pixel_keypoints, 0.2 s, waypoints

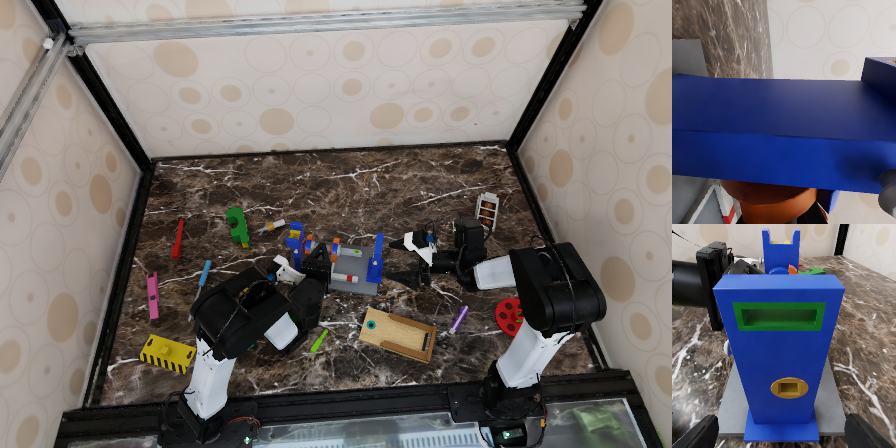R 137 88 951, -95 0 31, 18 -83 53, 78. L -36 66 964, 16 -76 64, 2 -64 -77, 19. Camera 927, 0 -54 -84

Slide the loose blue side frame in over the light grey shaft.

R608556500554583498559526502 L474604501484536508484543493
